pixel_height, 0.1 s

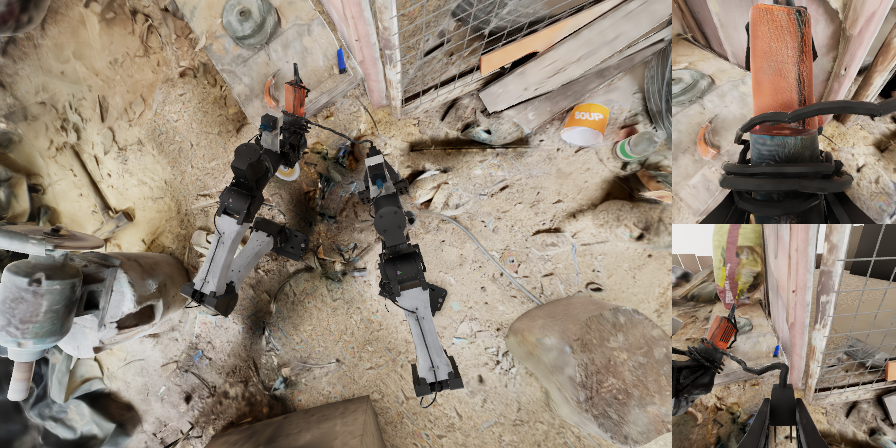R -46 730 152, -24 20 95, 97 0 25, 21. L -269 847 255, 36 47 81, 92 -3 -39, 52. Camera 1091, -18 98 1, 98 18 0

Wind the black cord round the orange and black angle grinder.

R377165334491498498479 L287126264510498499458
